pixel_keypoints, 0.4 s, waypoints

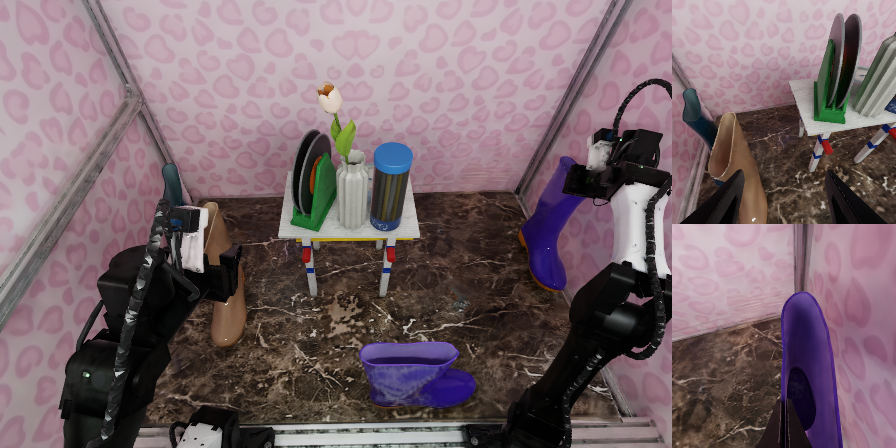R 573 -103 860, 10 -14 98, 98 21 -7, 3. L -195 40 591, 19 -50 85, 98 14 -14, 63. Camera 892, -2 -64 -77

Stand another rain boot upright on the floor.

R773430465738424468744425468 L344608500409542499360531501
